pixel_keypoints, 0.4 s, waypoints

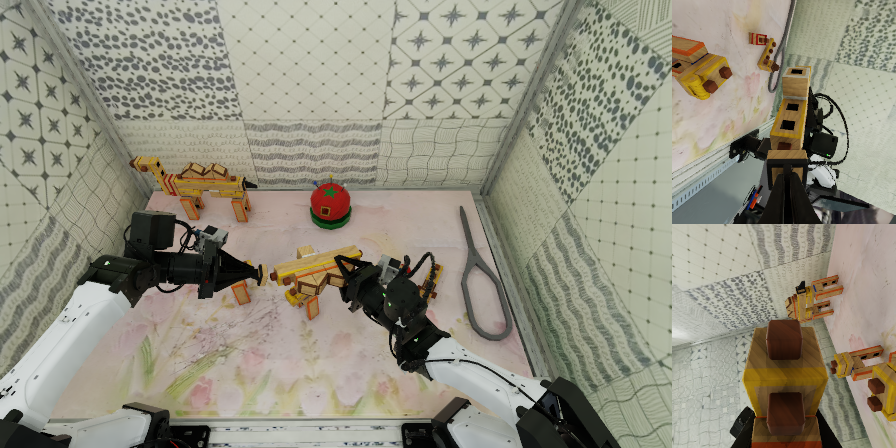R 6 89 751, -66 -55 52, -14 76 64, 31. L -173 94 687, 91 10 39, 32 -77 -55, 5. Camera 869, 0 -63 -77

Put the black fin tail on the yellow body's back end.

R541617498502558512501567486 L354565509419564511418574506
